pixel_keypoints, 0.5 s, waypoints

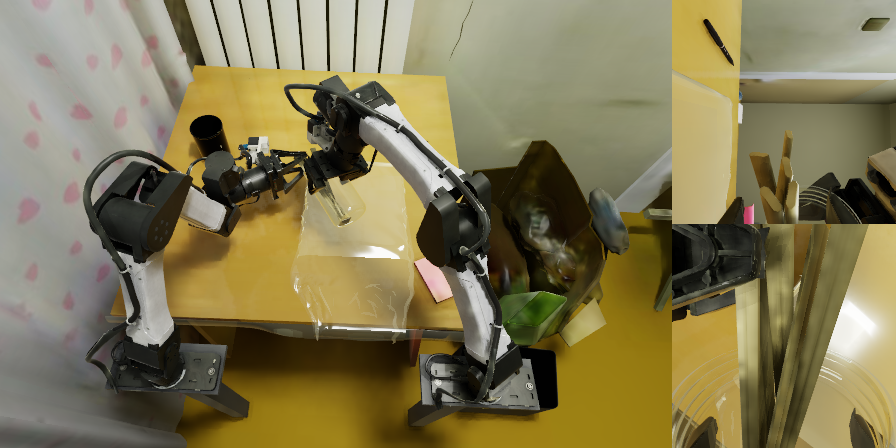R -18 -85 862, -30 47 83, 83 -31 47, 76. L -76 -136 902, 88 -40 25, 0 -52 -85, 44. Camera 841, 0 -51 -86

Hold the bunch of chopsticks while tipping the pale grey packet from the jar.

R509389501477449506507435496 L434429514481382514482414519
